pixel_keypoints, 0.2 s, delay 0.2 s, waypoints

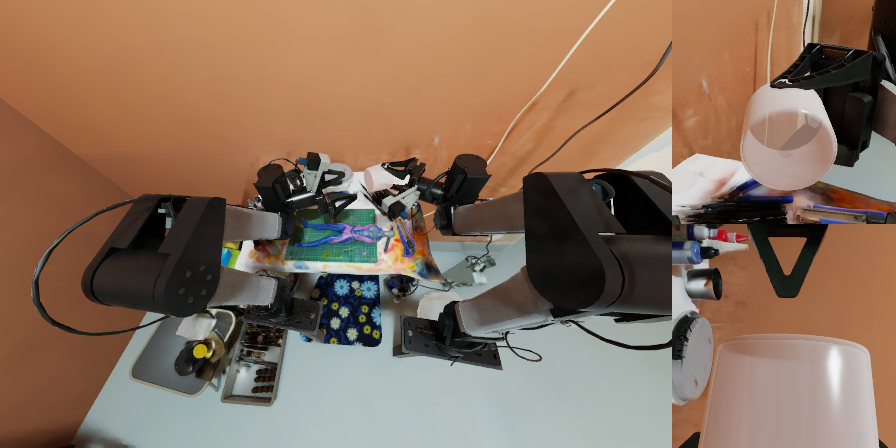R 130 -128 514, -83 -39 39, -9 -60 -80, 66. L 28 -100 503, 95 -28 10, 28 75 -60, 92. Camera 548, -9 -59 -80

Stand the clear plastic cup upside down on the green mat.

R593452501546446495550412508 L481455507533458509517419507
